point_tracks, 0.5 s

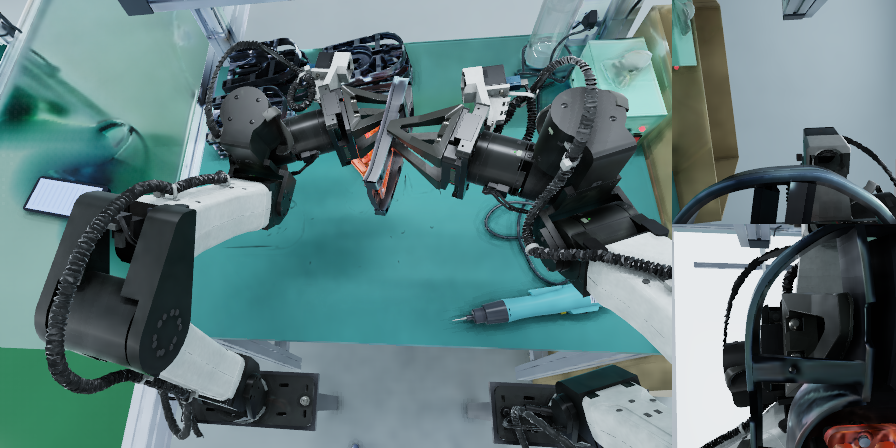R 73 -102 495, -88 -33 33, 21 37 91, 25. L 78 -144 551, 96 -24 -12, -20 -33 -92, 23. Camera 702, -14 -38 -91
0: (505.9, 164.9, 0.455)
1: (398.1, 123.6, 0.475)
2: (400.9, 145.6, 0.516)
10: (307.0, 136.0, 0.565)
11: (395.9, 100.6, 0.531)
12: (398.2, 120.1, 0.571)

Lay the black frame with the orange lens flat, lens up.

0: (507.2, 164.3, 0.452)
1: (399.4, 129.1, 0.482)
2: (400.5, 138.6, 0.501)
10: (308.1, 136.5, 0.566)
11: (397.6, 106.8, 0.543)
12: (398.5, 115.9, 0.561)
